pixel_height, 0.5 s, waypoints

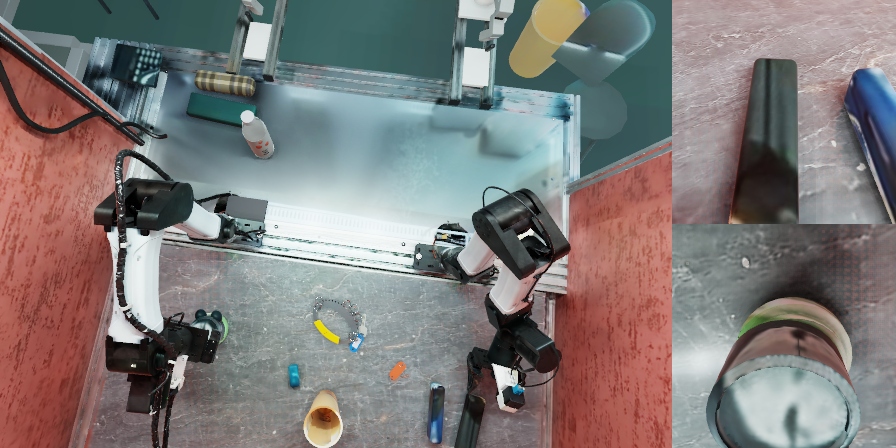R -319 835 -97, 0 100 1, -98 0 21, 92. L 346 875 -227, -25 44 -86, -96 -3 27, 63. Camera 949, 0 98 19, 100 0 0

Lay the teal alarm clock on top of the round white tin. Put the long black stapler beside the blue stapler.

R194329136501499500501 L485390081498502499501
